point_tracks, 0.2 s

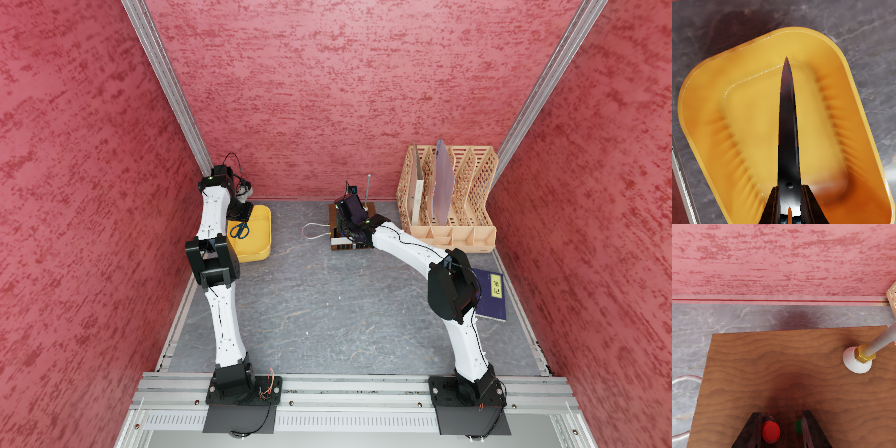R 46 -24 953, -9 -21 97, 100 -4 8, 27. L -337 -19 1005, 6 37 93, 98 15 -12, 15. Camera 891, 1 -63 -77
0: (354.2, 224.5, 0.837)
1: (342.4, 217.3, 0.951)
2: (355.6, 216.8, 0.955)
10: (231.4, 204.7, 0.894)
11: (249.4, 219.7, 1.003)
12: (240.4, 218.3, 1.007)

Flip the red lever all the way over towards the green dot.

0: (352.0, 224.0, 0.832)
1: (341.6, 216.5, 0.948)
2: (354.7, 216.0, 0.950)
10: (231.4, 204.7, 0.894)
11: (247.4, 219.4, 1.004)
12: (242.3, 218.6, 1.006)
